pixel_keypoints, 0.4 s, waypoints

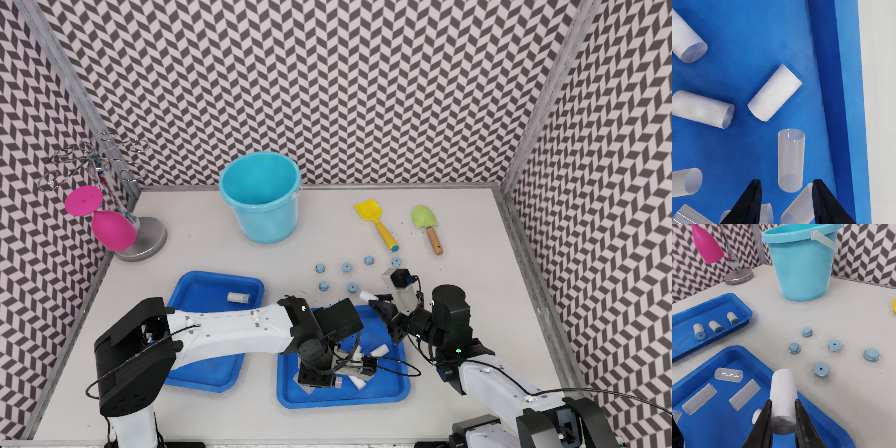R 85 167 834, -73 -25 64, 67 -47 58, 16. L -18 316 821, 18 64 75, -15 77 -62, 37. Camera 881, -1 -64 -77

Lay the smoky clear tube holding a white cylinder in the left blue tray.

R588651500535622503543611498 L479699531487754524492710528
